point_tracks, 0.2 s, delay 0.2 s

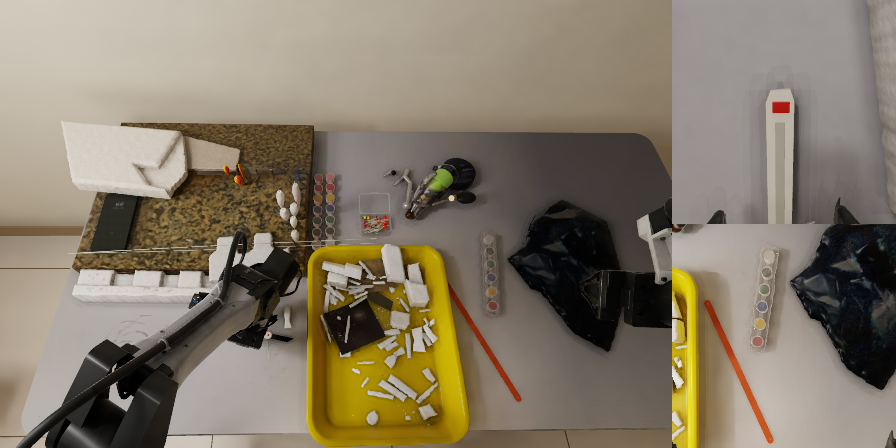R 402 91 561, -1 -3 100, 100 3 1, 92. L -177 210 807, -26 42 87, 21 -85 48, 48. Camera 855, 2 -48 -88
0: (698.1, 309.2, 0.441)
1: (580.6, 287.1, 0.560)
2: (658.8, 289.6, 0.561)
10: (253.7, 314.2, 0.702)
11: (254.2, 311.3, 0.823)
12: (243.7, 343.9, 0.790)

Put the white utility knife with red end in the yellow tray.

10: (255.2, 320.6, 0.731)
11: (254.9, 318.1, 0.850)
12: (244.7, 348.7, 0.818)
